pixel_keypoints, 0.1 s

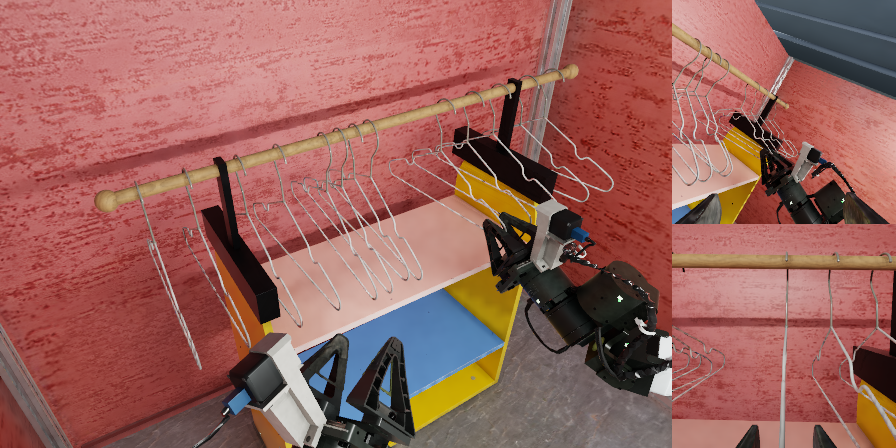R 240 0 740, -47 -76 44, 87 -32 37, 30. L 27 118 469, 38 -80 47, 66 -12 -74, 70. Camera 952, -3 -82 -57

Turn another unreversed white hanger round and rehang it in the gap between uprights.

R734627469666532470693514472 L501865550546678607506680521
